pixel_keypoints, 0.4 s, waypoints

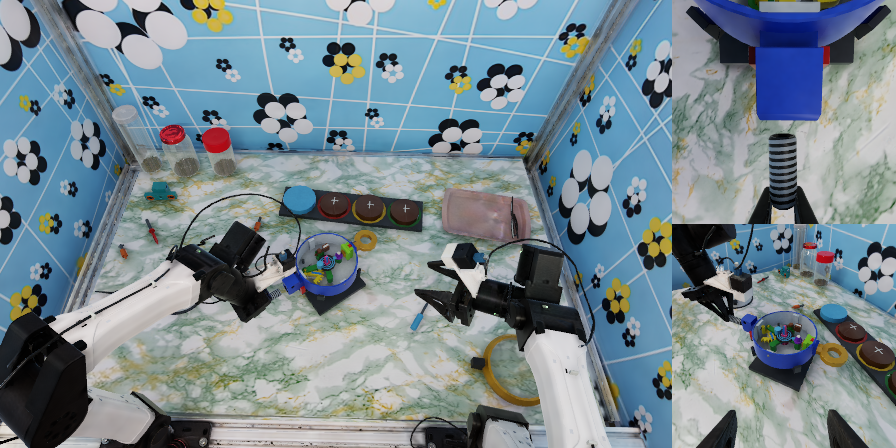R 167 100 745, -83 -19 53, 49 -72 50, 58. L -154 159 856, 26 38 89, 58 67 -46, 15. Camera 884, 1 -56 -83

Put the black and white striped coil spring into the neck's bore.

R660611500585607502599560498 L399593497430619501424608494
